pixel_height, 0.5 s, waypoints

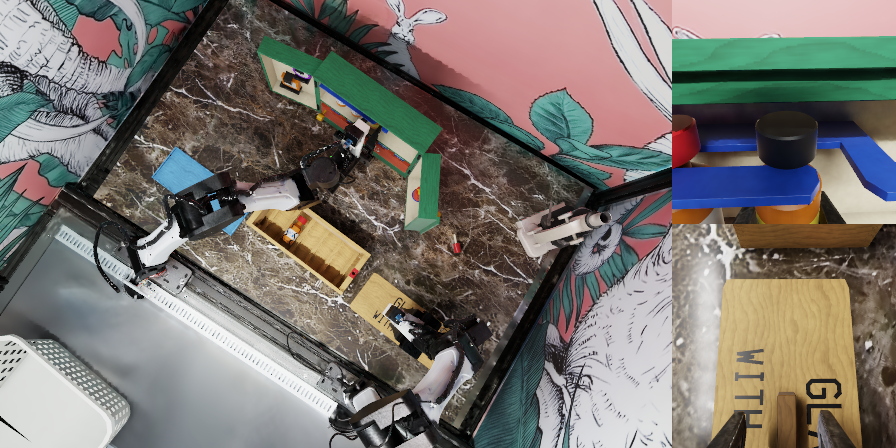R 151 1181 -89, -49 79 37, 60 0 80, 40. L 86 1056 365, 62 -8 78, 78 0 -62, 31. Camera 1229, 0 99 12, 100 0 0

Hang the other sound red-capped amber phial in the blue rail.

R399320048500500499501 L371120170497497502490
